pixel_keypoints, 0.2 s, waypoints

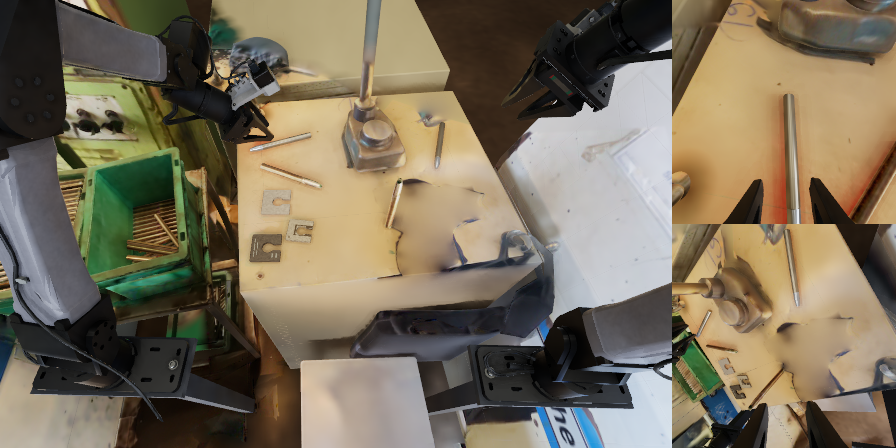R 257 -166 475, -36 24 90, 81 57 17, 29. L -145 -193 693, 66 18 73, 32 81 -50, 36. Camera 535, 1 -53 -85

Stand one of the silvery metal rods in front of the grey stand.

R775232500668306499695341501 L377327502433377506427353501
